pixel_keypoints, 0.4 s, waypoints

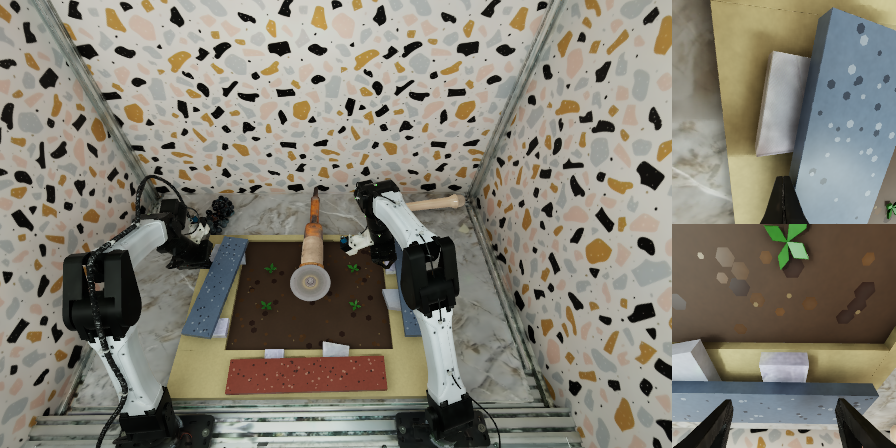R 140 88 970, 22 63 74, 0 -76 65, 73. L -370 117 983, 23 46 86, 97 -16 -18, 0. Camera 897, 1 -64 -77

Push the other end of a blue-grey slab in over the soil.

R543507499550568497547525502 L331546474361569477355571477
